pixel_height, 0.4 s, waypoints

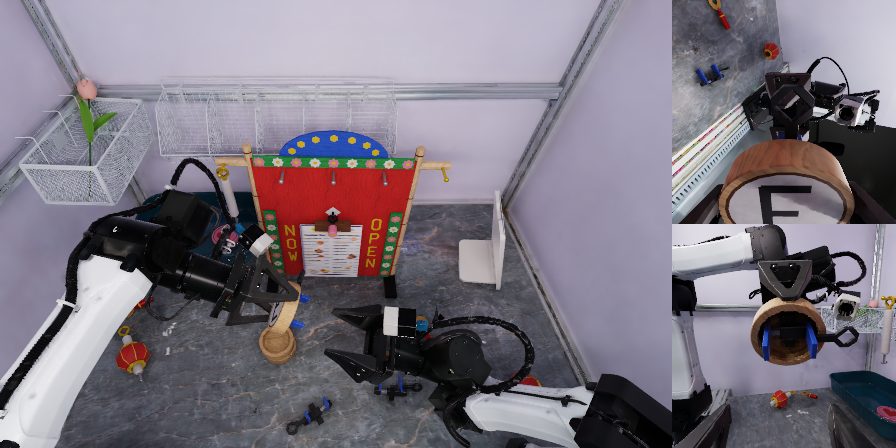R 8 532 244, -94 -31 15, 16 1 99, 61. L -77 484 266, 89 45 -10, 44 -89 -9, 77. Camera 817, 1 75 67, 100 -2 0

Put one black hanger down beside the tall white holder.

R358348213452509469501 L291266342565492541487
